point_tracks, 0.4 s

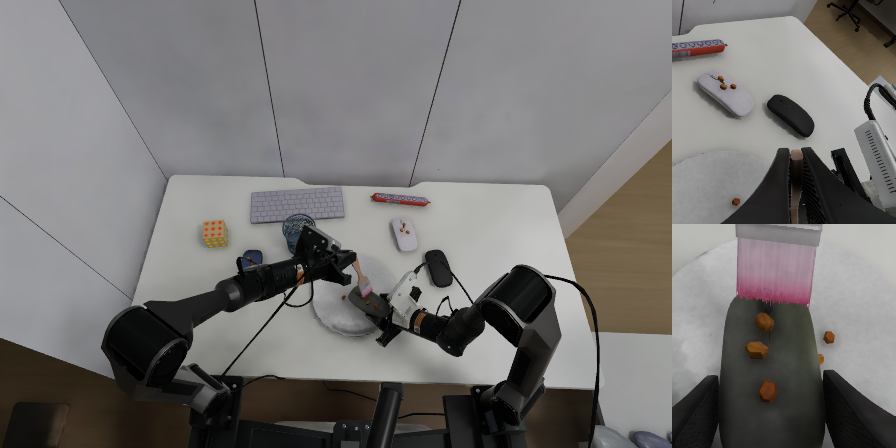R 104 207 998, -64 -11 76, 60 -69 41, 56. L 30 72 894, 80 -18 58, 60 34 -73, 5. Camera 1029, 0 -50 -86
0: (415.9, 321.4, 0.906)
1: (369.1, 319.3, 0.983)
2: (386.1, 295.8, 1.013)
10: (304.2, 269.1, 0.825)
11: (353.2, 258.4, 0.885)
12: (346.2, 254.0, 0.904)

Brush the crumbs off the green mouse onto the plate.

0: (416.1, 321.9, 0.908)
1: (374.2, 313.6, 0.992)
2: (382.0, 302.7, 1.007)
10: (304.1, 269.0, 0.825)
11: (352.4, 257.9, 0.887)
12: (346.8, 254.3, 0.902)
